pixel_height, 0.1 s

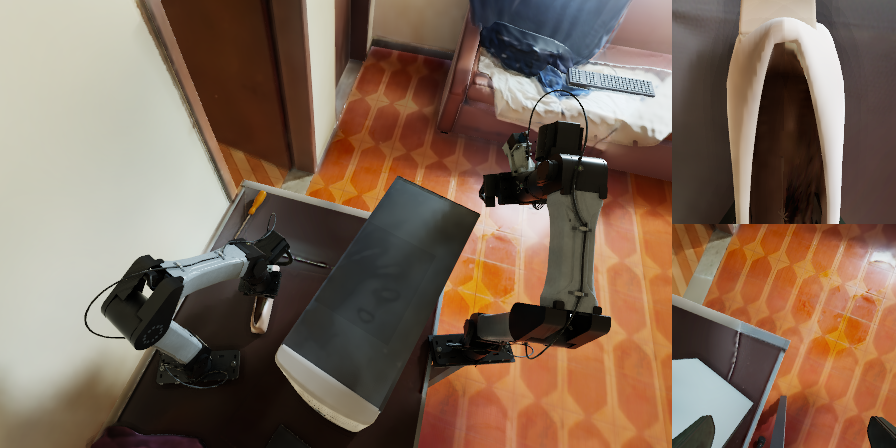R 379 660 485, -4 87 49, 100 1 7, 92. L -196 959 362, 0 100 5, 99 1 -12, 36. Camera 983, 0 85 52, 100 0 0

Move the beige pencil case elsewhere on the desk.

R503193324 L265292024500500500494
